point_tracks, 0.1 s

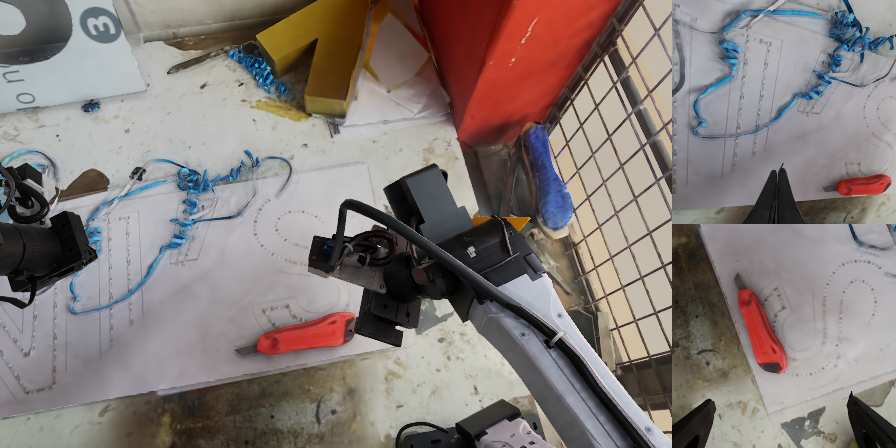R 34 88 661, -48 27 84, 19 -90 40, 92. L -334 42 687, 18 10 98, 90 -42 -12, 0. Camera 873, 0 -38 -92
0: (419.1, 275.0, 0.561)
1: (354.7, 334.5, 0.639)
2: (369.2, 252.3, 0.683)
10: (17.8, 251.4, 0.570)
11: (94.3, 252.4, 0.686)
12: (81.9, 258.6, 0.688)

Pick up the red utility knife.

0: (401.6, 280.5, 0.577)
1: (345.9, 347.5, 0.648)
2: (345.3, 264.4, 0.694)
10: (23.0, 249.3, 0.589)
11: (100.9, 250.4, 0.704)
12: (89.6, 257.3, 0.707)
